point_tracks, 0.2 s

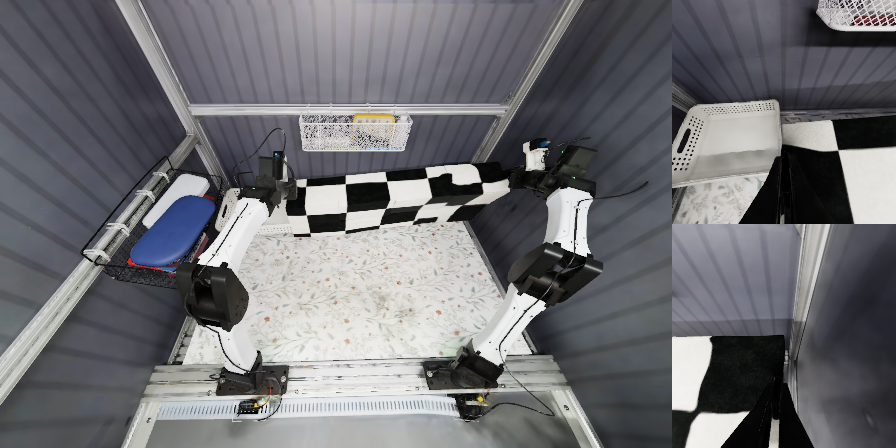R 605 -178 751, -2 -41 91, 100 -4 1, 9. L -176 -134 767, 1 -29 96, 100 2 0, 10. Camera 795, 0 -63 -77
0: (540.3, 180.7, 0.642)
1: (505.6, 173.0, 0.751)
2: (513.9, 172.7, 0.751)
10: (277.4, 191.0, 0.652)
11: (290.6, 186.2, 0.767)
12: (282.3, 186.1, 0.767)

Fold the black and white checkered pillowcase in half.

0: (539.8, 180.0, 0.641)
1: (506.2, 172.3, 0.750)
2: (513.7, 172.2, 0.750)
10: (275.5, 185.6, 0.639)
11: (288.3, 178.3, 0.750)
12: (280.6, 178.2, 0.750)
